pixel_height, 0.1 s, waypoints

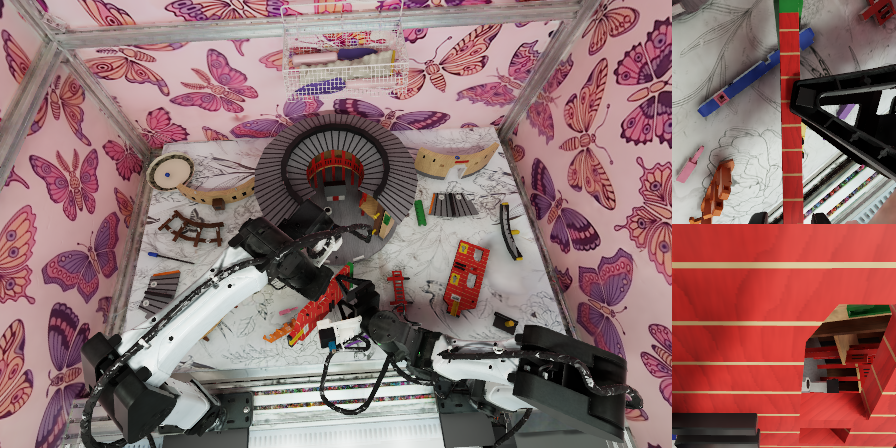R 4 757 199, -62 35 70, -1 -90 44, 80. L -44 684 191, 30 95 -2, 80 -26 -53, 19. Camera 869, -1 90 44, 100 1 0

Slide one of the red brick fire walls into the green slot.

R342292112500500500460 L319285189500499499499
